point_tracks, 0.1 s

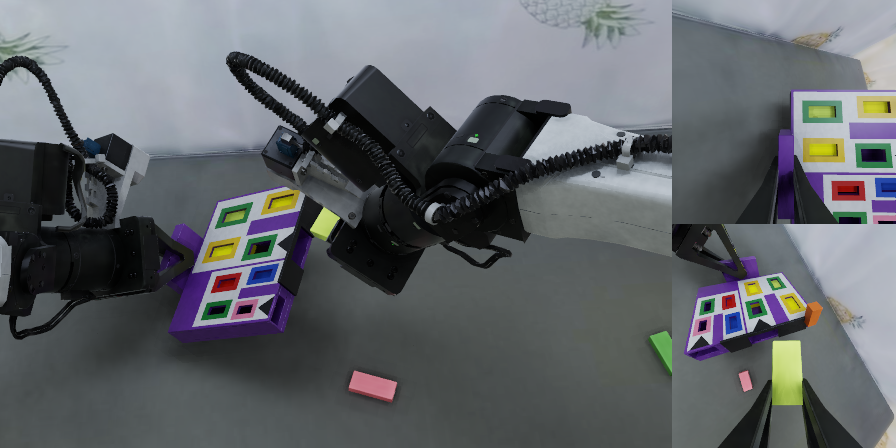R 23 9 795, -26 15 95, 49 -83 27, 28. L -155 34 896, 62 2 79, 78 -15 -61, 12. Camera 808, 0 -58 -81
0: (409.5, 212.6, 0.681)
1: (348.9, 258.0, 0.789)
2: (375.7, 211.9, 0.802)
10: (74.2, 259.7, 0.802)
11: (188.7, 256.8, 0.887)
12: (166.6, 260.9, 0.906)

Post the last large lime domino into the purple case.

0: (406.5, 210.8, 0.670)
1: (350.4, 247.5, 0.780)
2: (361.3, 228.0, 0.786)
10: (74.2, 259.8, 0.802)
11: (184.4, 257.7, 0.890)
12: (170.6, 260.3, 0.902)
